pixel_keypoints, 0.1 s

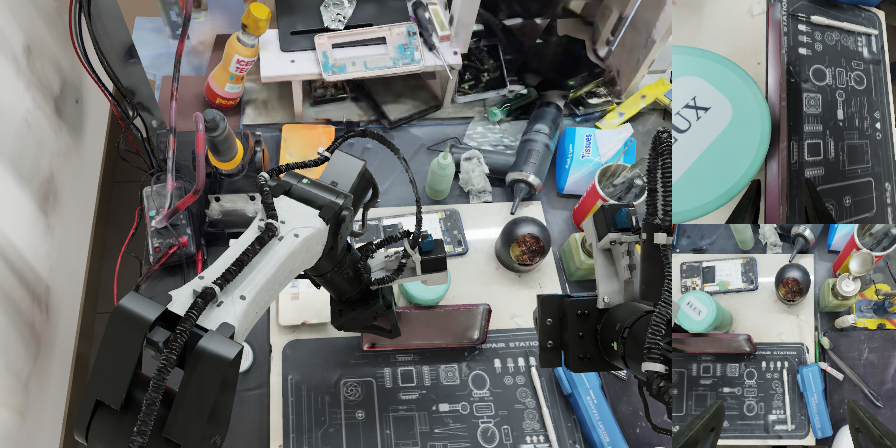R 252 94 635, -2 -2 100, 100 -5 2, 88. L 68 120 780, 55 60 58, 3 68 -73, 30. Camera 811, 0 -47 -88

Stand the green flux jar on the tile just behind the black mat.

R807675500694642500799634500 L481552477540652485535603484
